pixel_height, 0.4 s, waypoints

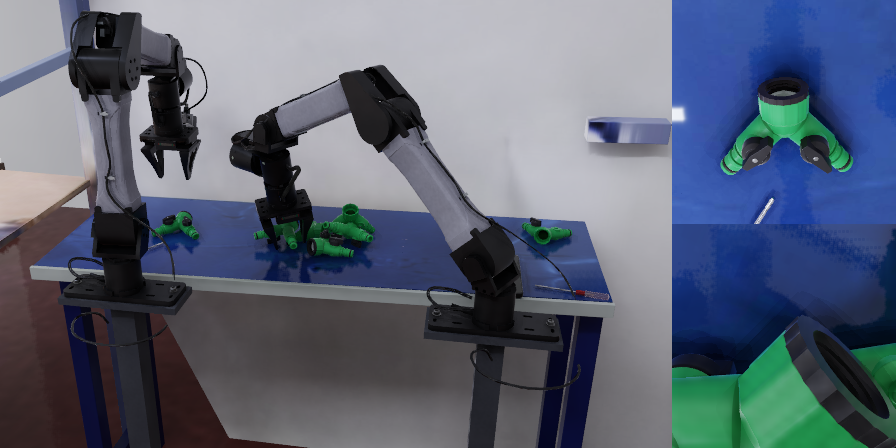R -94 586 1304, 10 97 20, 96 -15 22, 53. L -332 475 1393, 1 100 9, 98 0 -18, 55. Camera 610, 0 39 92, 100 0 0

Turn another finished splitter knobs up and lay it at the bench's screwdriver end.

R289239024500500500460 L174172135500500500501
